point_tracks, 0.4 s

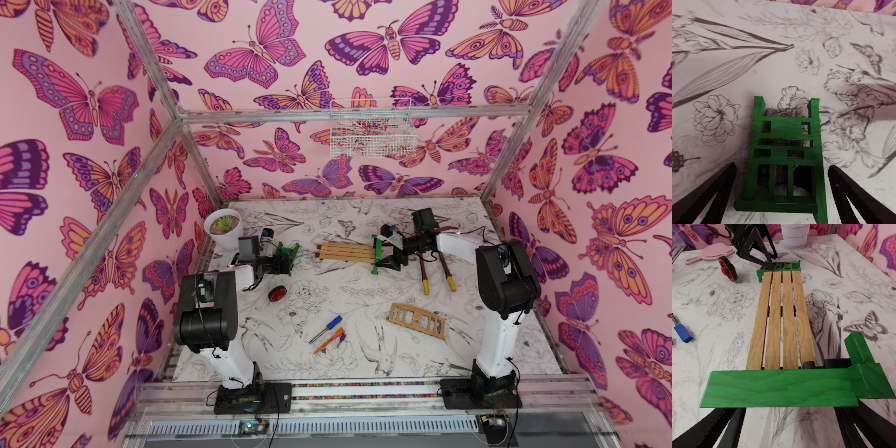R 149 102 953, -81 28 51, 14 -74 65, 80. L -203 125 997, 28 -6 96, 96 4 -28, 91. Camera 887, -2 -64 -77
0: (413.5, 245.3, 0.893)
1: (379.2, 266.4, 0.921)
2: (380.4, 242.4, 0.986)
10: (260.4, 265.9, 0.882)
11: (293.0, 260.3, 0.981)
12: (264.8, 257.9, 1.012)

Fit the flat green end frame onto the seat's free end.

0: (413.5, 245.3, 0.893)
1: (379.4, 261.3, 0.934)
2: (380.2, 247.1, 0.973)
10: (264.0, 264.4, 0.898)
11: (296.2, 259.0, 0.997)
12: (268.1, 256.5, 1.029)
